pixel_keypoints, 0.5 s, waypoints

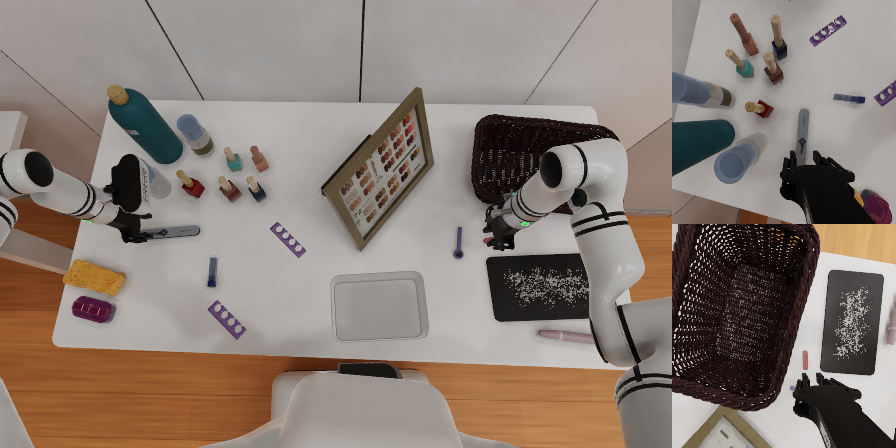R 319 25 821, 3 31 95, 15 94 -31, 23. L -402 3 842, 6 21 97, 16 96 -22, 38. Camera 850, -3 -31 -95

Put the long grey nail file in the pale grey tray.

R676489502651504501656530503 L276483508307524506309489506
